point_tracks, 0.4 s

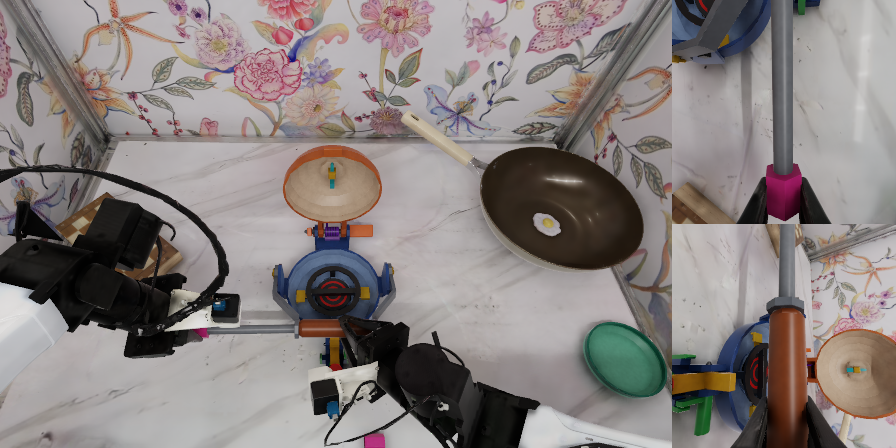R 18 156 588, -61 -35 71, 1 -90 -45, 25. L -204 152 575, 30 45 84, 2 88 -48, 22. Camera 696, 1 -58 -81
0: (408.1, 381.2, 0.503)
1: (347.6, 341.5, 0.598)
2: (348.1, 317.6, 0.578)
10: (134.1, 306.4, 0.474)
11: (192.6, 344.0, 0.565)
12: (196.8, 314.8, 0.585)

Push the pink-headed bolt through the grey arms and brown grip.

0: (408.0, 381.2, 0.503)
1: (347.7, 335.0, 0.592)
2: (348.0, 324.5, 0.583)
10: (136.8, 306.0, 0.478)
11: (196.6, 336.3, 0.573)
12: (198.7, 322.5, 0.583)
